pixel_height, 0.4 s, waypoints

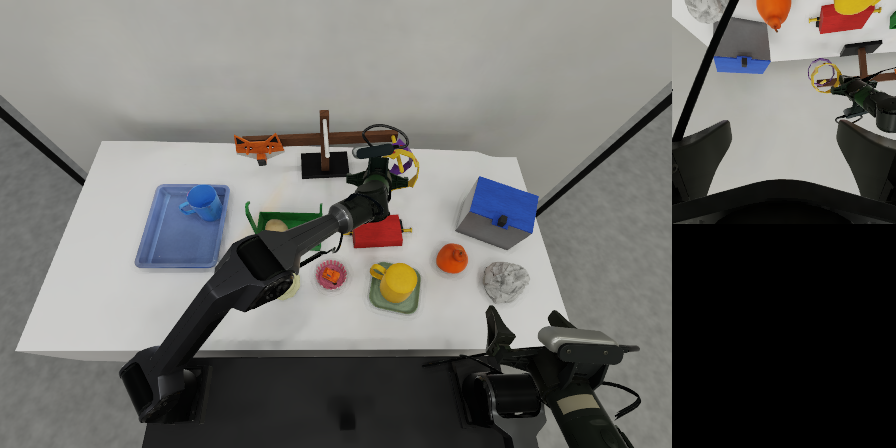R 317 536 107, 2 45 89, -100 -7 6, 99. L 121 680 500, 17 60 78, -99 10 13, 3. Camera 859, 2 89 46, 100 -2 0

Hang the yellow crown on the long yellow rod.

R525317323500500500500 L377172146500503499497
